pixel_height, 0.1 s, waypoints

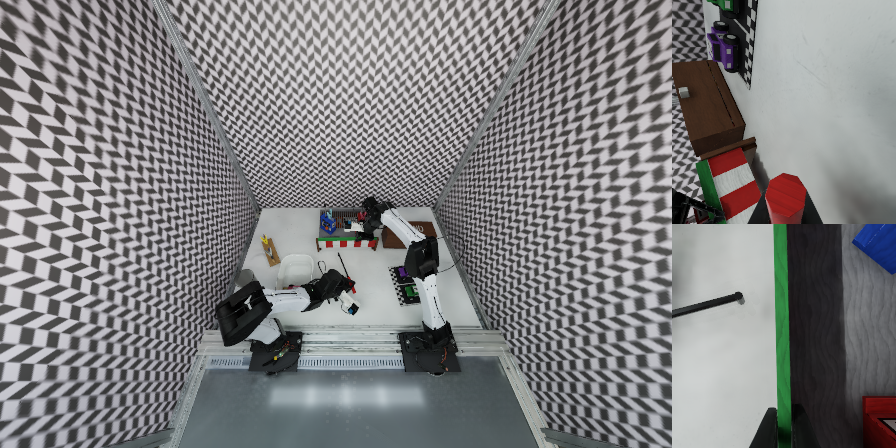R 100 781 541, -46 89 0, -1 0 100, 7. L 62 819 321, 70 58 41, -50 82 -29, 14. Camera 896, -1 77 63, 100 1 0

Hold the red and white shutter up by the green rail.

R358237130500500500493 L352283070503501496486
